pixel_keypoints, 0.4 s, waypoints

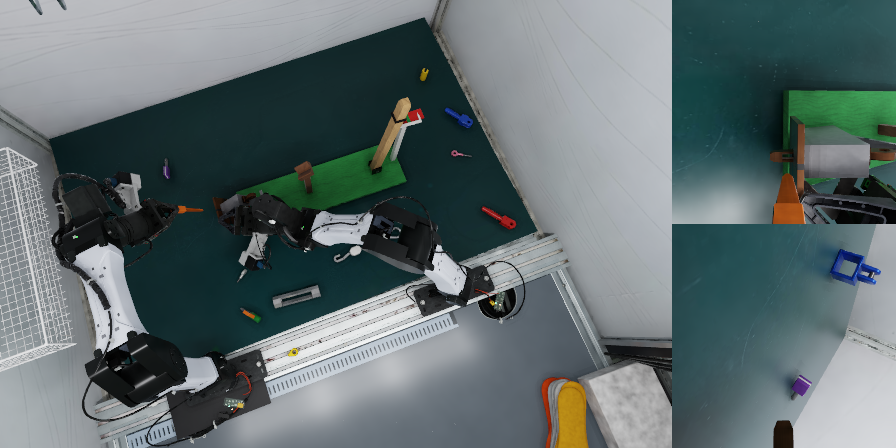R -257 -8 1057, -87 -3 50, -49 -4 -87, 70. L -365 -28 947, 39 -31 86, 76 -41 -50, 13. Camera 1093, 0 -25 -97

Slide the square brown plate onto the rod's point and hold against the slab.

R436498499404497481391495514 L301508516346480518340485511
